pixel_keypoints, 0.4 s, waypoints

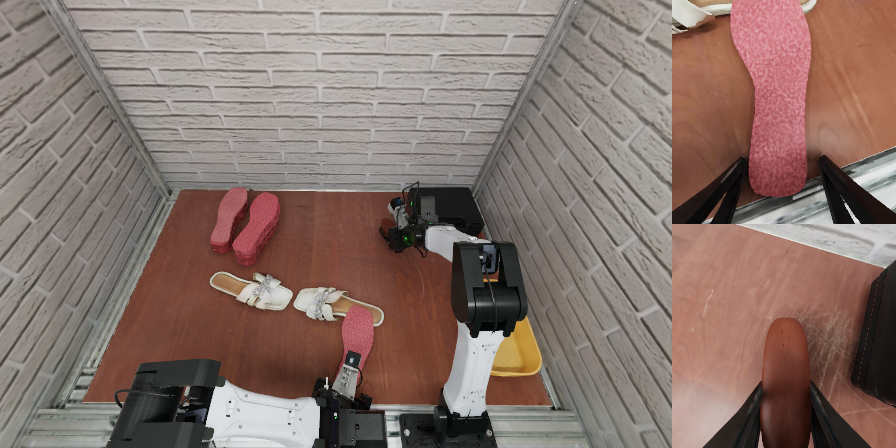R 189 38 939, -24 5 97, 93 -28 24, 43. L 20 396 694, 16 16 97, 94 27 -20, 74. Camera 802, 1 -63 -78

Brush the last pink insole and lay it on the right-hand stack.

R577517500552521502565514498 L499781491521754498494738489
